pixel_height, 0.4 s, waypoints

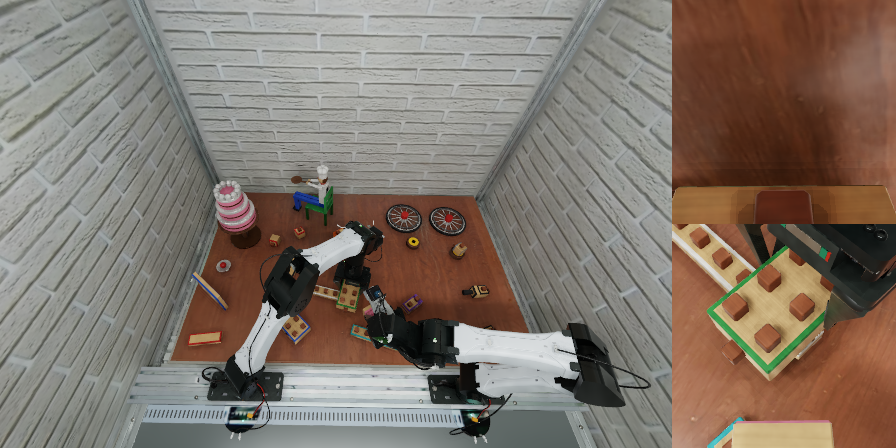R 112 762 274, -36 70 62, 86 0 50, 30. L 61 847 392, -4 98 -21, 96 -2 -27, 63. Camera 889, 1 79 62, 100 -1 0

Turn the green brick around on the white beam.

R372316127500500500470 L350291013501500504460
